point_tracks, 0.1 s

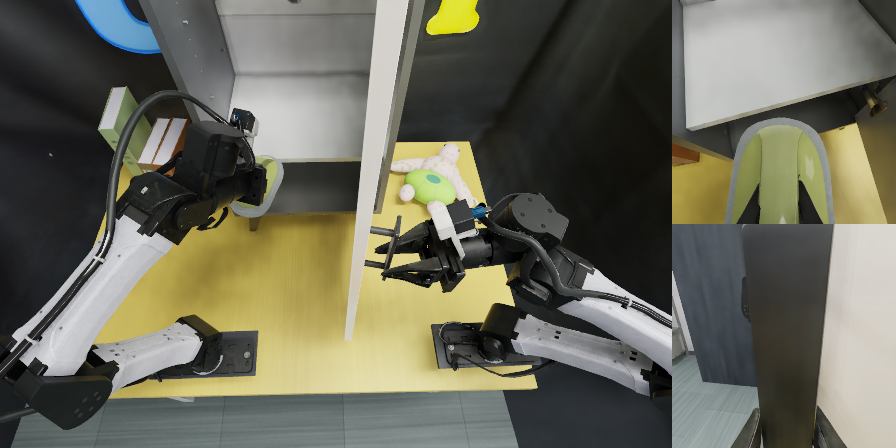R 73 52 515, -98 11 -14, -17 -85 51, 30. L -152 -98 680, 20 -33 92, 96 24 -13, 17. Camera 963, 0 -51 -86
0: (466.8, 250.4, 0.532)
1: (392.0, 277.3, 0.502)
2: (383.4, 245.3, 0.528)
10: (223.3, 186.4, 0.569)
11: (263.9, 173.6, 0.677)
12: (245.3, 169.2, 0.682)

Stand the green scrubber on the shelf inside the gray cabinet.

0: (468.9, 249.8, 0.528)
1: (390.7, 265.2, 0.506)
2: (387.4, 252.4, 0.517)
10: (227.5, 178.8, 0.579)
11: (262.7, 166.3, 0.688)
12: (252.8, 164.0, 0.691)
